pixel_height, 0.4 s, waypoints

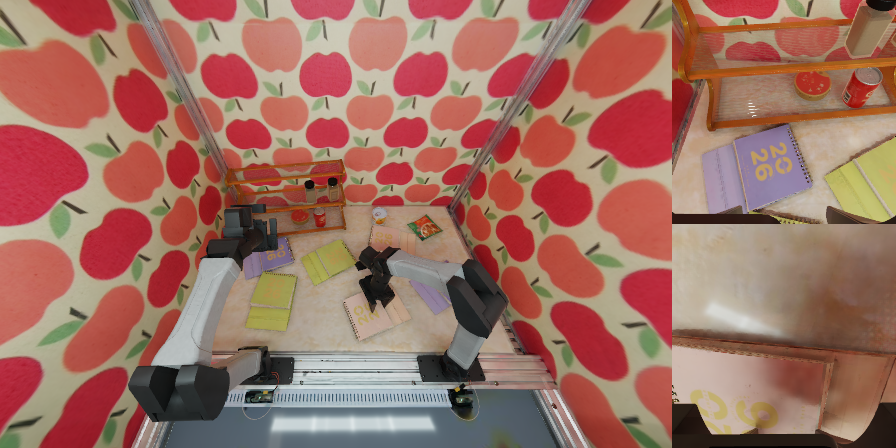R 153 773 241, -12 98 -16, 92 17 36, 46. L -252 573 398, -3 65 76, 100 0 4, 73. Camera 799, 0 76 65, 100 1 0

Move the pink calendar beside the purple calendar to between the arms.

R372305076489500524496 L265243226
